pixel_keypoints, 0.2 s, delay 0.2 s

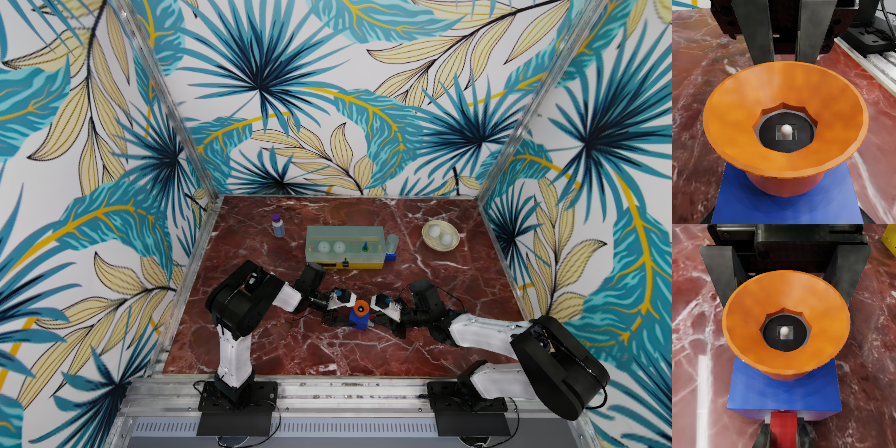R 118 284 846, -80 20 56, 24 -75 62, 14. L 57 280 865, 91 40 14, -24 76 -61, 56. Camera 889, 1 -62 -78

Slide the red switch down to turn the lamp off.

R576642515539648518539637510 L483614500516651503521620497
